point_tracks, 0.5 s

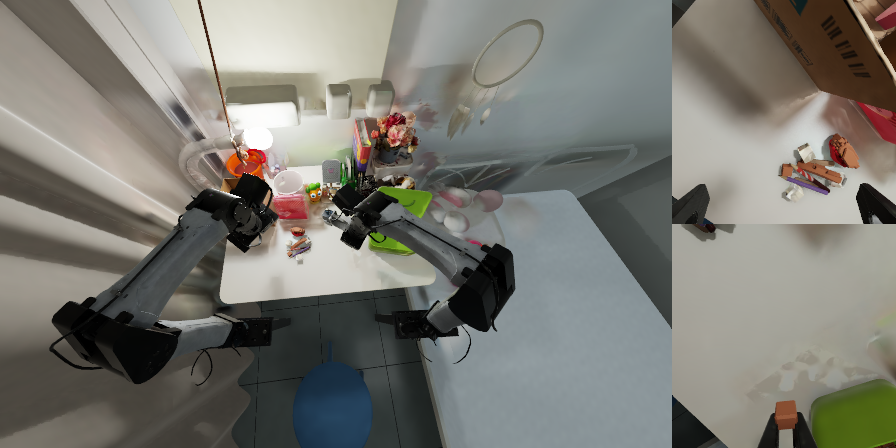R 51 50 654, -14 35 93, 50 -78 37, 11. L -247 23 616, -14 22 97, 63 -73 26, 95. Camera 730, 2 -42 -91
0: (360.0, 226.7, 0.543)
1: (348.9, 242.2, 0.649)
2: (353.1, 234.9, 0.660)
10: (248.0, 222.6, 0.500)
11: (272.1, 218.2, 0.631)
12: (246.1, 244.7, 0.601)

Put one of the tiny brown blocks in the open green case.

0: (384.5, 221.3, 0.535)
1: (372.5, 241.1, 0.636)
2: (374.0, 236.0, 0.645)
10: (259.1, 223.7, 0.527)
11: (277.0, 220.4, 0.659)
12: (256.2, 248.6, 0.622)
